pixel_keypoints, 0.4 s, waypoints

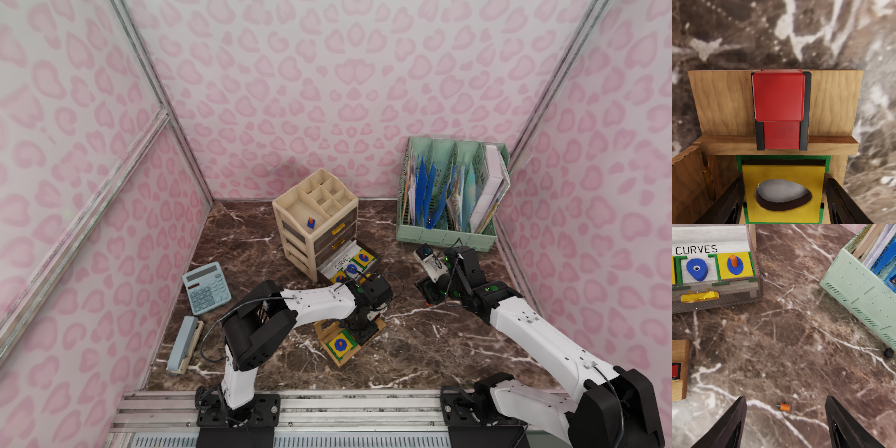R 258 156 836, -24 2 97, 83 -51 22, 64. L 64 309 863, 10 59 80, 63 59 -51, 61. Camera 887, -1 -64 -77

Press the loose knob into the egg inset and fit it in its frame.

R625591510591609500603577508 L520629463533669464512633470
